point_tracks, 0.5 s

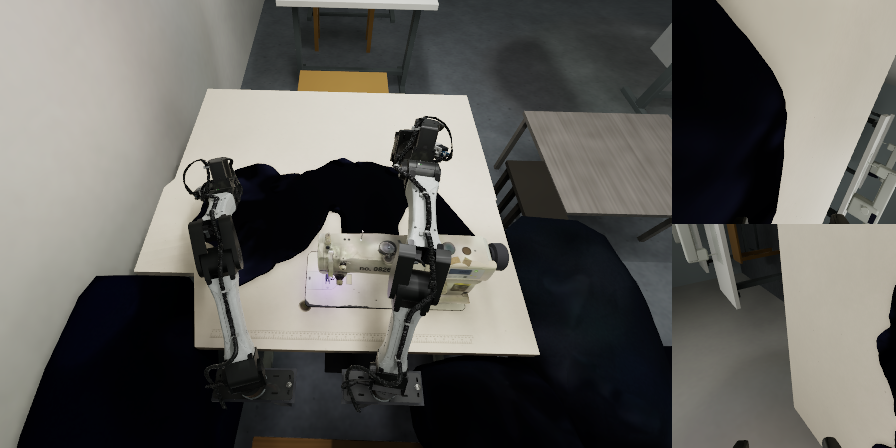R 179 -238 928, -12 -53 84, -10 84 52, 33. L -377 -163 1145, -24 -37 90, -32 -84 -44, 37. Camera 953, 2 -52 -85
0: (412.0, 155.4, 0.827)
1: (400.6, 131.1, 0.914)
2: (396.8, 149.4, 0.942)
10: (227.0, 186.8, 1.037)
11: (225.2, 170.3, 1.132)
12: (232.6, 184.8, 1.157)

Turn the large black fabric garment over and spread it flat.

0: (411.8, 155.7, 0.829)
1: (400.4, 131.5, 0.916)
2: (396.6, 149.9, 0.944)
10: (222.4, 176.5, 0.970)
11: (217.3, 154.7, 1.050)
12: (226.0, 169.8, 1.084)
